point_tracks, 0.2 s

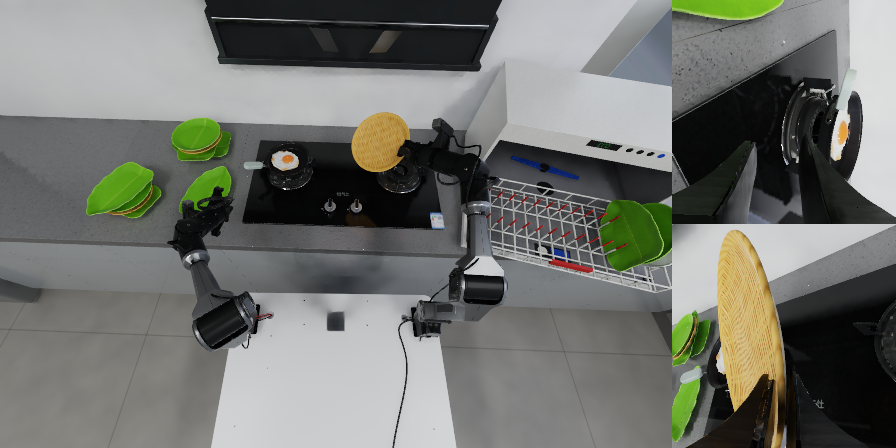R 196 -209 795, -51 -39 76, 74 25 62, 7. L -336 -65 876, 14 -43 89, 25 -86 -45, 26. Camera 865, 1 -48 -88
0: (438.3, 159.5, 0.703)
1: (402.0, 148.4, 0.786)
2: (407.6, 152.3, 0.803)
10: (207.8, 219.2, 0.770)
11: (229.3, 196.6, 0.866)
12: (228.2, 209.7, 0.887)

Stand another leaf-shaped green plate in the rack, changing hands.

0: (453.7, 159.0, 0.684)
1: (418.2, 145.4, 0.770)
2: (422.5, 148.2, 0.782)
10: (198.0, 221.5, 0.786)
11: (218.8, 201.5, 0.888)
12: (217.7, 214.6, 0.905)
